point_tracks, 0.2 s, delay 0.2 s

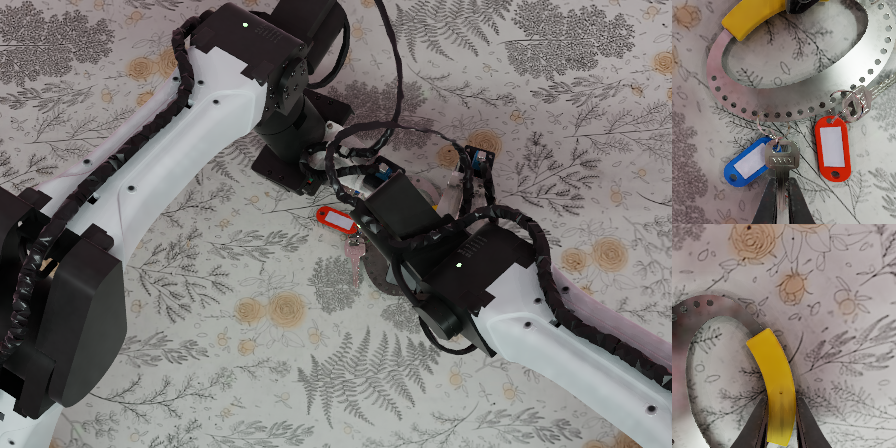R 111 30 750, 10 -11 99, 95 29 -6, 19. L -3 -51 761, 37 39 85, -52 84 -15, 7. Camera 753, 1 -21 -98
0: (446.8, 271.8, 0.631)
1: (422.8, 246.8, 0.751)
2: (457.7, 257.5, 0.749)
10: (286.2, 120.6, 0.660)
11: (326.8, 187.5, 0.759)
12: (340.0, 166.7, 0.763)

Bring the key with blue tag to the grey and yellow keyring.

0: (447.2, 272.5, 0.630)
1: (417.1, 245.5, 0.751)
2: (465.6, 260.2, 0.747)
10: (285.9, 121.2, 0.659)
11: (322.8, 194.3, 0.757)
12: (343.3, 162.2, 0.764)
